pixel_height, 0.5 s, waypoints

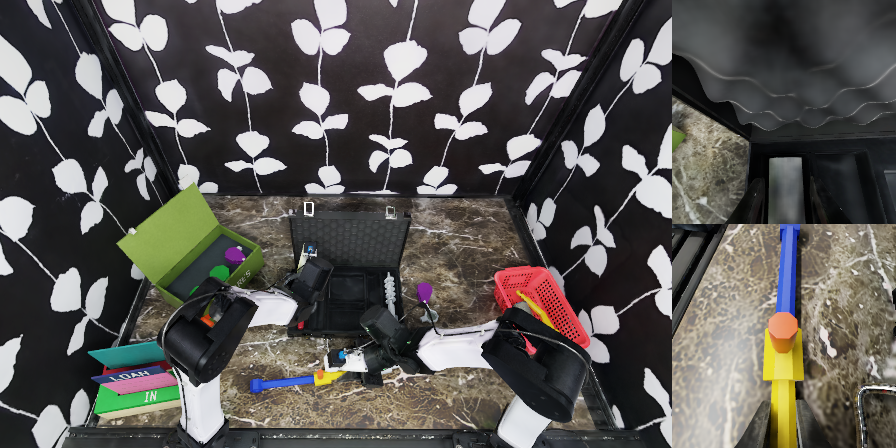R 21 874 267, -71 69 -11, -17 -1 99, 16. L -76 850 520, -7 63 77, 99 15 -3, 33. Camera 893, 1 77 64, 100 -1 0

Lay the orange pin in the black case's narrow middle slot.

R342374020500513499484 L303272097501516497499
